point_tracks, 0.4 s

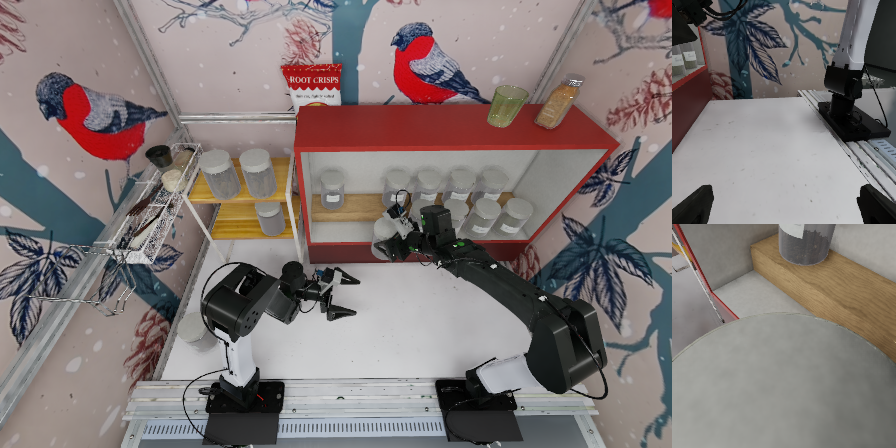R 149 39 823, -62 -9 78, 68 -57 47, 80. L 52 206 783, 99 12 -10, -16 74 -65, 91. Camera 883, 0 -65 -76
0: (420.2, 242.8, 0.729)
1: (375.6, 247.1, 0.799)
2: (395.4, 227.3, 0.846)
10: (312.8, 290.3, 0.795)
11: (351.7, 315.2, 0.747)
12: (356.3, 279.5, 0.819)

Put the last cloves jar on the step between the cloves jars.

0: (404.0, 228.3, 0.722)
1: (368.0, 220.5, 0.818)
2: (395.4, 211.4, 0.841)
10: (312.8, 290.3, 0.795)
11: (351.7, 315.3, 0.746)
12: (356.3, 279.4, 0.820)
